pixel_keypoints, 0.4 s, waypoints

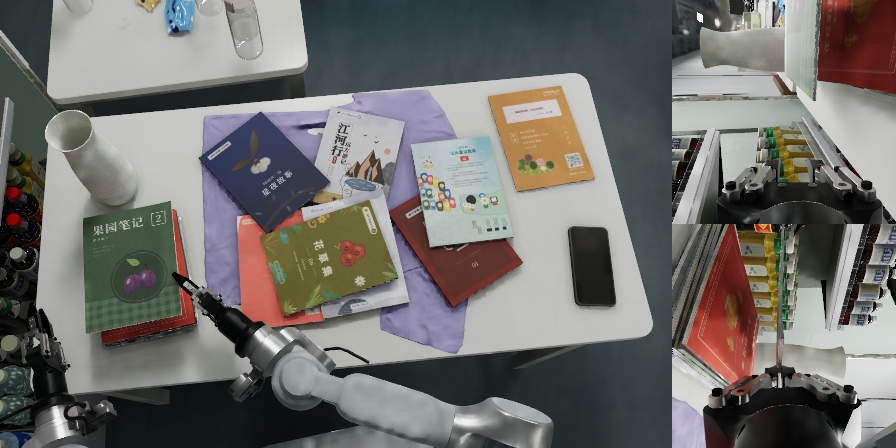R -284 93 1059, -77 -55 31, -8 -40 -91, 4. L -521 152 1036, -39 -78 49, 7 50 86, 30. Camera 1133, 0 -34 -94

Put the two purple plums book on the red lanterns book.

R395638525348584521345580526 L214722500211639502195621498
